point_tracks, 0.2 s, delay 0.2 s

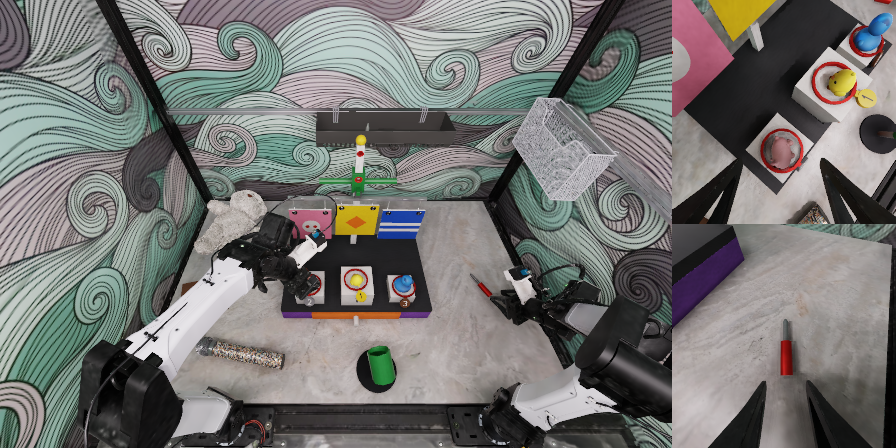R 479 211 806, -33 -10 94, 90 -32 29, 44. L -75 129 711, 41 29 86, 65 57 -50, 80. Camera 792, 0 -65 -76
0: (541.6, 312.2, 0.694)
1: (491.2, 300.3, 0.797)
2: (507.2, 291.7, 0.815)
10: (279.9, 266.6, 0.607)
11: (319.0, 287.3, 0.686)
12: (296.0, 261.6, 0.736)

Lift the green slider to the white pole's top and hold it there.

0: (542.1, 311.3, 0.693)
1: (491.7, 299.2, 0.797)
2: (507.6, 290.5, 0.815)
10: (279.9, 266.5, 0.607)
11: (319.0, 287.3, 0.686)
12: (296.0, 261.5, 0.736)
